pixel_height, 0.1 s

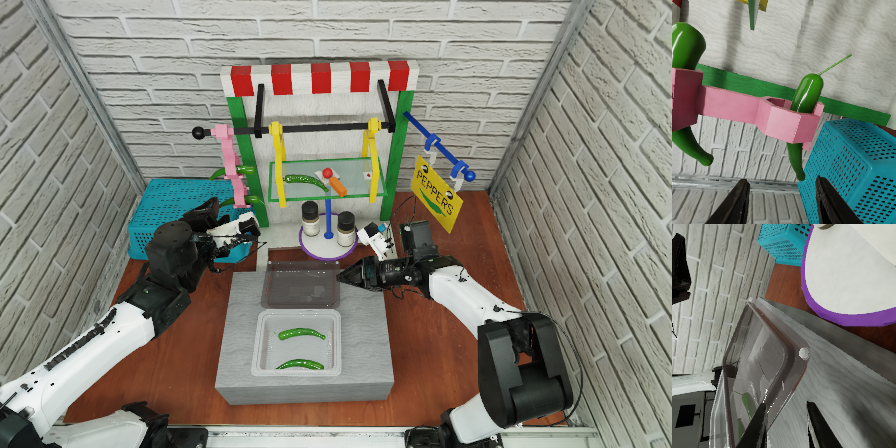R 26 721 421, -91 40 11, 41 84 35, 27. L -241 592 505, 12 15 98, 29 94 -18, 45. Camera 903, 1 78 62, 100 -1 0

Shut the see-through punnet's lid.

R342276189502502501501 L205224306496500501501
